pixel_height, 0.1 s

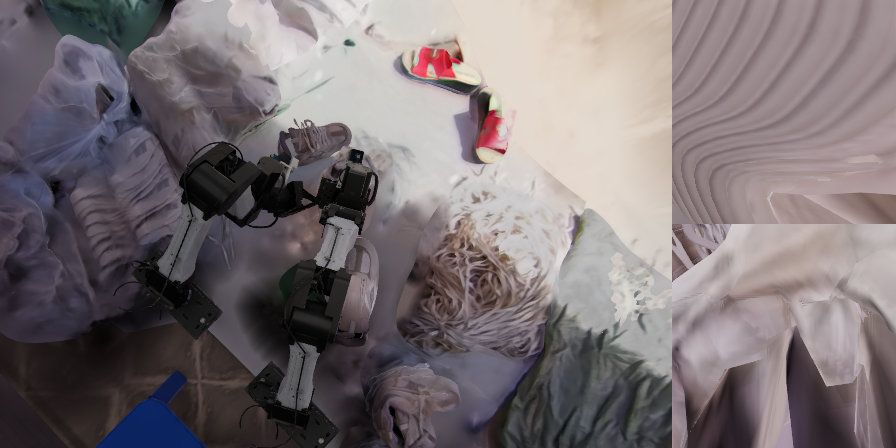R 13 1434 341, -9 86 50, 96 21 -20, 69. L -53 1504 326, 78 62 7, 61 -79 10, 0. Camera 1647, 0 98 18, 100 0 0

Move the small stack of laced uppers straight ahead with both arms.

R339186242502499503459 L317198153502501496500
